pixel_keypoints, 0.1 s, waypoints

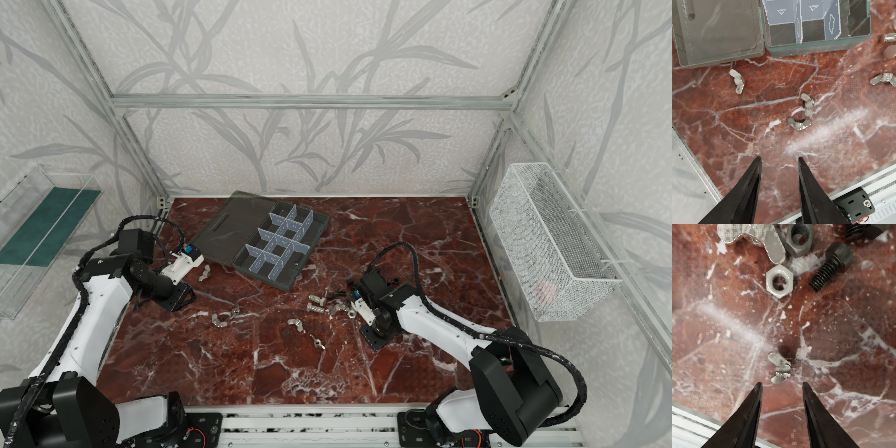R 106 294 856, -8 55 83, 80 -47 38, 39. L -369 176 812, 19 35 92, 86 39 -32, 34. Camera 888, 0 -64 -77

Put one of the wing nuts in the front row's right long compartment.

R550650508531680506550658509 L318593501359612502345599499
